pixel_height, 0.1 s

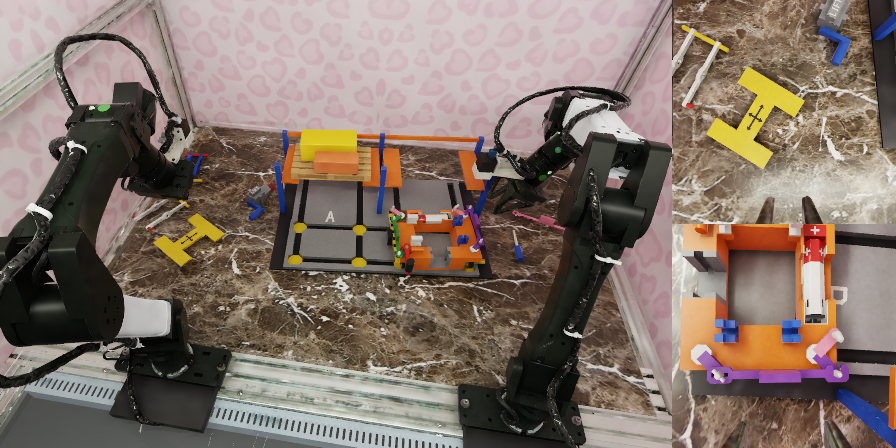R 338 610 621, -48 88 3, -1 -4 100, 42. L -293 538 567, 7 91 42, 99 0 -16, 16. Camera 746, 0 74 67, 100 0 0

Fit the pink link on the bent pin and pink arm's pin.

R495204136498499500502 L180194208500500500499
